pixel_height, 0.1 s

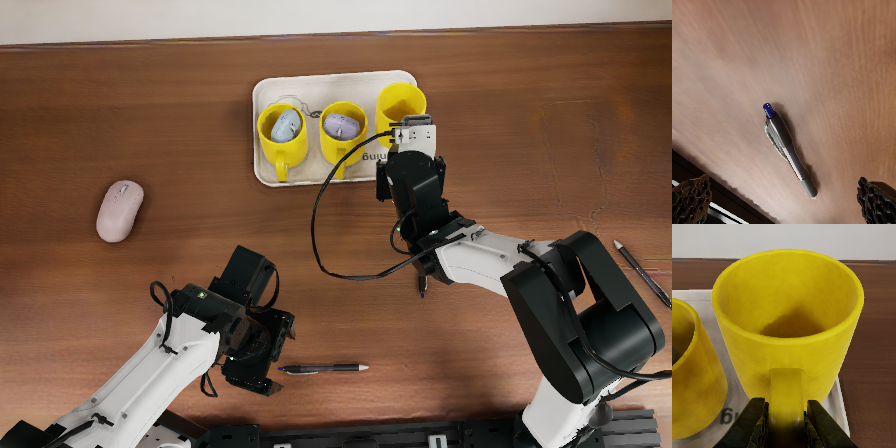R 105 800 429, -4 44 90, 100 -1 5, 14. L -86 852 102, 36 92 -12, 31 0 95, 67. Camera 907, 0 94 35, 100 1 0

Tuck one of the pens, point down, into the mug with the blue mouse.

R403148107500500500486 L286367032498500501501
